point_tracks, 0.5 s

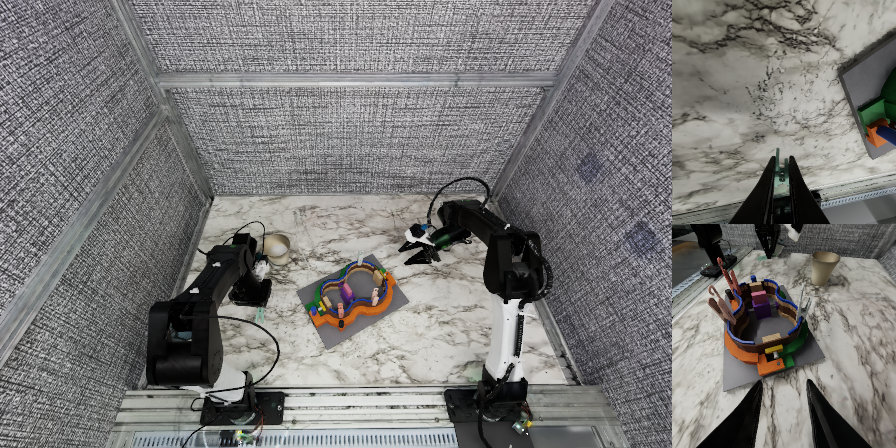R 215 98 925, -83 47 30, -20 -76 62, 43. L -215 229 861, 13 63 76, 99 -2 -15, 13. Camera 880, 0 -64 -77
0: (442.4, 238.3, 0.888)
1: (409.4, 264.5, 0.905)
2: (402.4, 247.7, 0.944)
10: (246.0, 283.7, 0.769)
11: (266.4, 304.1, 0.858)
12: (255.6, 303.8, 0.863)

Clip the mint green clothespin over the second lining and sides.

0: (442.4, 238.3, 0.888)
1: (409.5, 264.7, 0.905)
2: (402.4, 247.6, 0.944)
10: (254.9, 282.5, 0.762)
11: (282.6, 289.1, 0.863)
12: (276.8, 287.9, 0.871)
